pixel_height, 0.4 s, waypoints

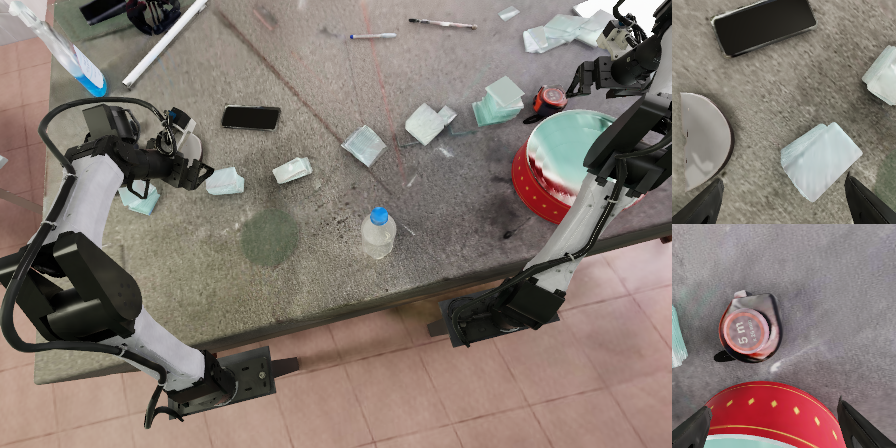R 507 672 530, -10 96 24, 100 10 1, 88. L -379 663 392, 29 83 47, 87 -2 -50, 84. Camera 776, -8 94 34, 100 9 0

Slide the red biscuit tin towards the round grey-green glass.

R629103126493559511501 L240186171516511489499
